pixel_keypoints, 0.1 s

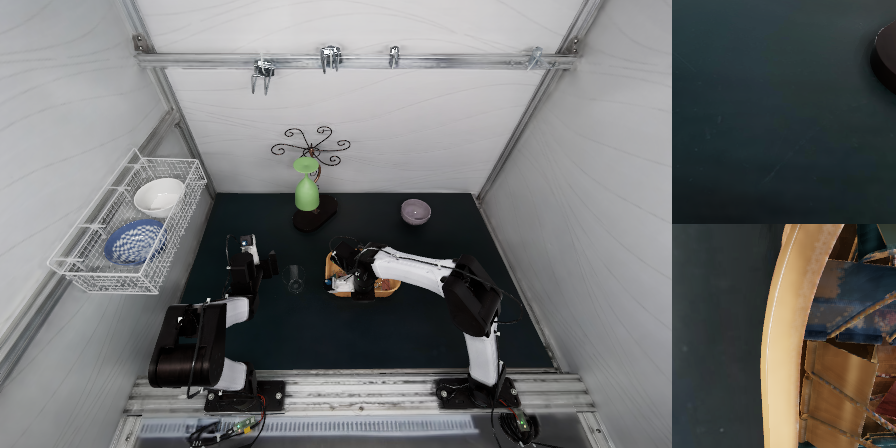R 80 217 899, 2 51 86, 0 -86 51, 26. L -253 105 924, -6 -42 90, 99 -11 1, 88. Camera 880, 1 -64 -77

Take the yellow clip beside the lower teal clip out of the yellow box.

R527583499524612501523594496 L416580500
